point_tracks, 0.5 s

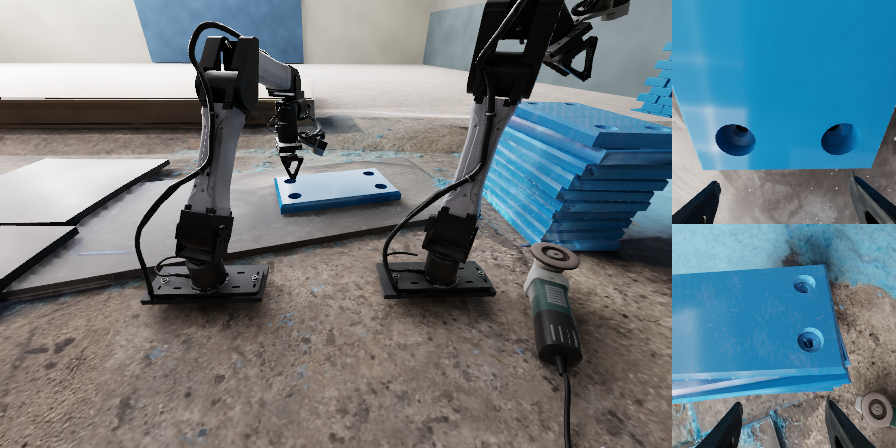R 501 -319 589, 71 61 36, -9 58 -81, 57. L -140 -165 856, -2 85 53, 29 51 -81, 92. Camera 419, 1 -84 -54
0: (549.4, 22.6, 0.546)
1: (564.0, 69.5, 0.620)
2: (586.3, 74.6, 0.557)
10: (287.3, 129.6, 0.793)
11: (293.1, 176.9, 0.811)
12: (287.5, 163.8, 0.902)

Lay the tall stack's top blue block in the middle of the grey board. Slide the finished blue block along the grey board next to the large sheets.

0: (584.4, 40.8, 0.527)
1: (583.7, 94.6, 0.609)
2: (610.2, 101.3, 0.545)
10: (288.7, 143.9, 0.812)
11: (294.5, 189.8, 0.829)
12: (288.2, 175.8, 0.920)
